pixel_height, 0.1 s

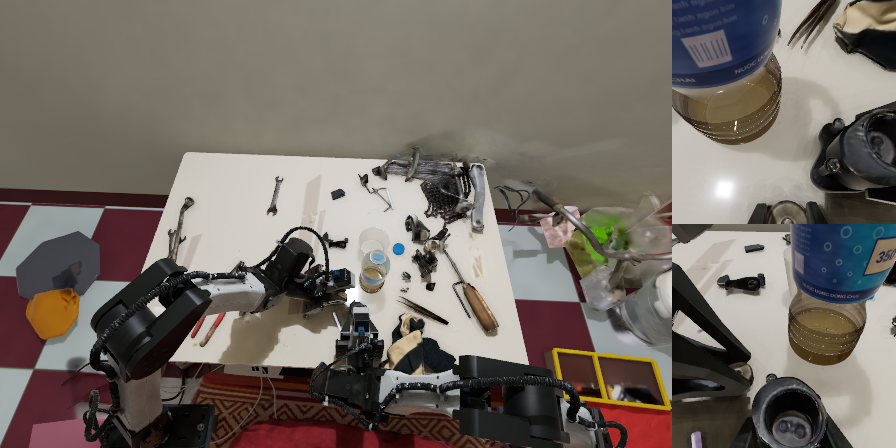R 56 800 203, 1 29 96, 100 -2 -1, 35. L 18 807 255, 80 60 2, 3 -1 -100, 22. Camera 823, 1 87 49, 100 -1 0

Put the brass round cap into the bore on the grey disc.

R358316023500500500496 L342293036500501500497
